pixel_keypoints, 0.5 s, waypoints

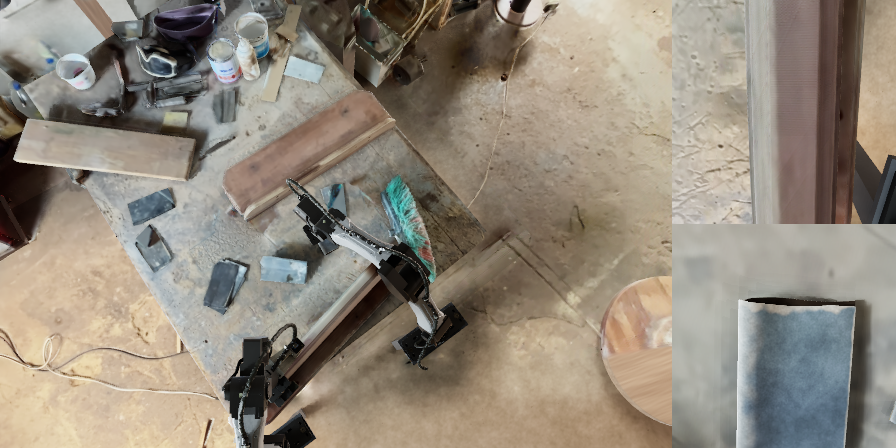R -53 16 1414, -14 4 99, 85 -51 14, 47. L -150 372 1132, 14 16 98, 73 65 -21, 93. Camera 1415, 0 -29 -96

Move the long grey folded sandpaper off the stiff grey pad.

R491516523475532520501509522 L427733500
